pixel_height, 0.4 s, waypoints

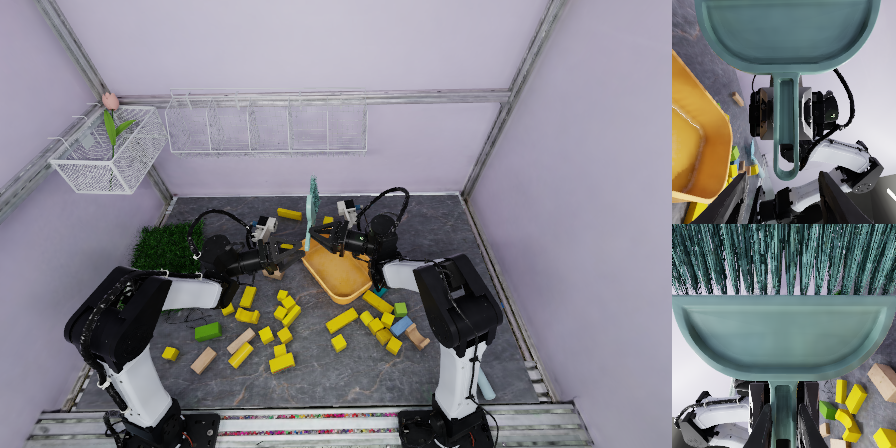R -62 589 462, -97 -4 25, 2 97 22, 19. L -99 602 416, 97 -5 24, 0 -97 -23, 51. Camera 790, 0 77 64, 100 1 0

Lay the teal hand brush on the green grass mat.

R313233201500500500481 L306246191500497499499
